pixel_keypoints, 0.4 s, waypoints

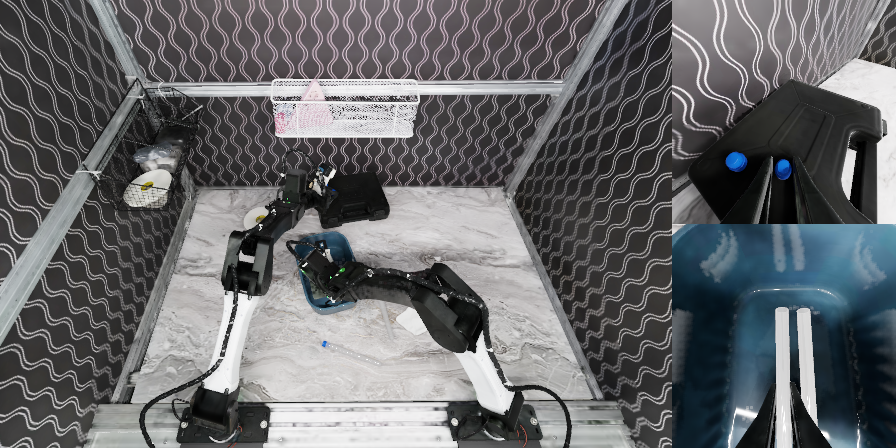R -29 163 975, -15 7 99, 96 -22 16, 13. L -11 -104 1114, 65 -25 71, 71 54 -46, 22. Camera 886, 0 -62 -78

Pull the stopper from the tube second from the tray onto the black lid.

R496590500483586499498580501 L471465500502459497491448502
